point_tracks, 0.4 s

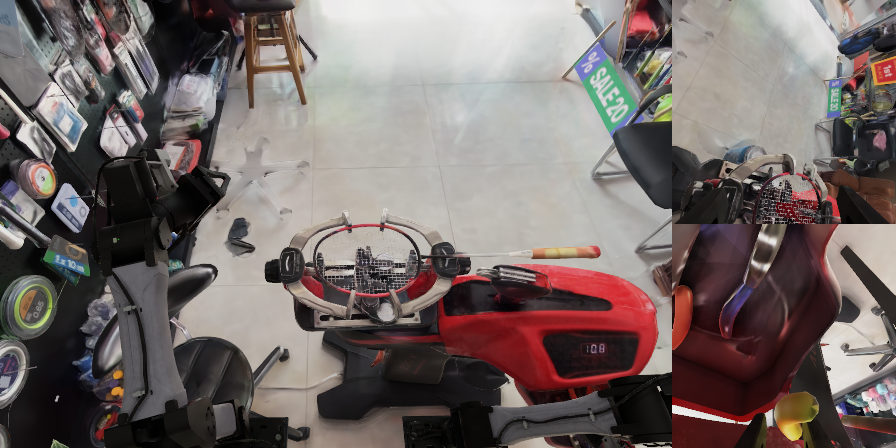R 583 478 991, -20 32 93, -79 50 -34, 24. L -228 -63 743, 33 -39 86, 67 -55 -50, 69. Camera 1902, -2 -55 -83
0: (611.1, 423.5, 0.879)
1: (576.0, 410.6, 0.998)
2: (565.4, 422.5, 0.983)
10: (169.1, 213.5, 0.640)
11: (226.1, 175.4, 0.721)
12: (201.6, 203.9, 0.765)

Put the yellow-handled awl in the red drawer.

0: (601.3, 419.8, 0.930)
1: (567.8, 406.4, 1.048)
2: (562.6, 411.1, 1.043)
10: (169.1, 213.6, 0.640)
11: (226.2, 175.4, 0.721)
12: (201.6, 203.9, 0.765)
